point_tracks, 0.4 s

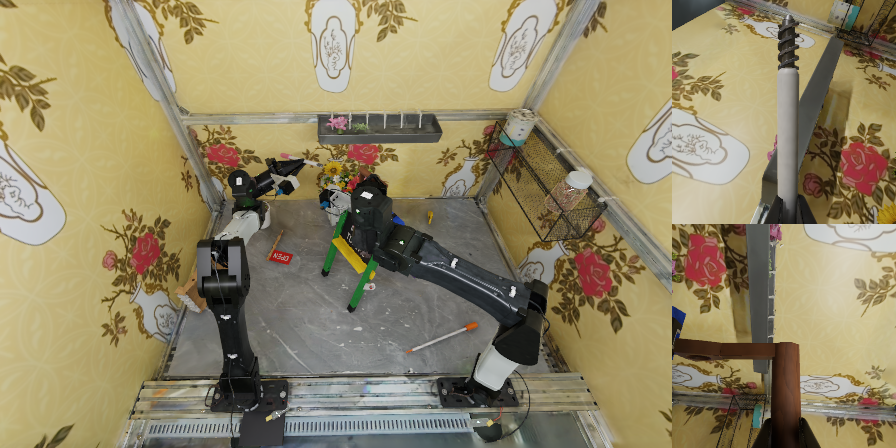R 89 -104 673, 16 -73 67, -5 -68 -73, 16. L -104 -181 827, 86 -50 9, 35 72 60, 10. Camera 889, -1 -65 -76
0: (368.9, 216.1, 0.592)
1: (372.7, 186.7, 0.686)
2: (373.4, 175.0, 0.660)
10: (265.1, 182.6, 0.816)
11: (303.0, 167.2, 0.836)
12: (298.6, 158.6, 0.818)

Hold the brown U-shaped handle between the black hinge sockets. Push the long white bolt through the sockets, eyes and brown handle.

0: (371.7, 218.7, 0.589)
1: (375.3, 185.1, 0.674)
2: (376.0, 178.7, 0.659)
10: (286.2, 183.7, 0.832)
11: (324.4, 171.0, 0.839)
12: (322.7, 166.5, 0.822)
